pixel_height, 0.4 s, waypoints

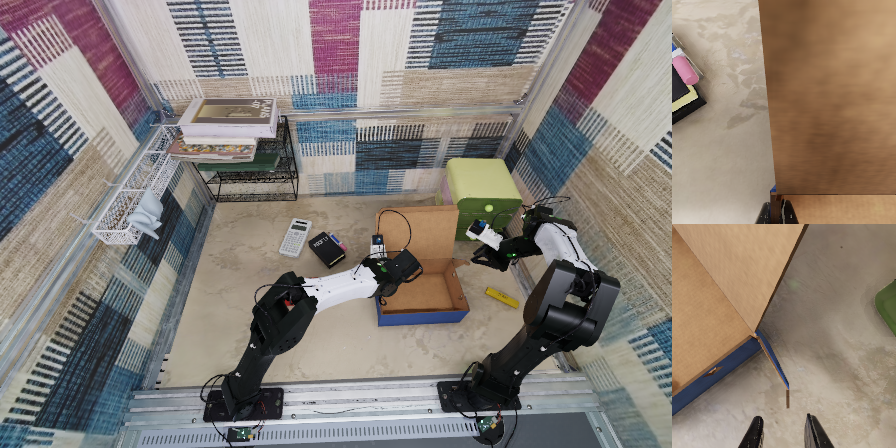R 409 752 468, -47 83 30, 57 3 82, 26. L 102 794 455, -3 74 67, 100 1 4, 5. Camera 883, -2 78 63, 100 3 0

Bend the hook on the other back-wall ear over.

R474261103499497500501 L375269089500500500495
